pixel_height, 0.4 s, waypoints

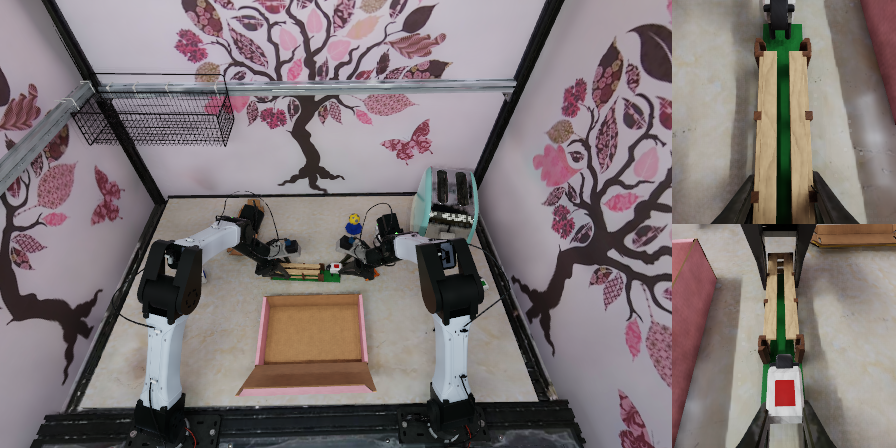R 23 833 549, -83 56 5, 5 0 100, 23. L -146 851 554, 64 76 -2, -4 0 -100, 39. Camera 879, 0 76 65, 100 0 0

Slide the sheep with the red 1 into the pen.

R343271033499500499487 L287269028499499501481
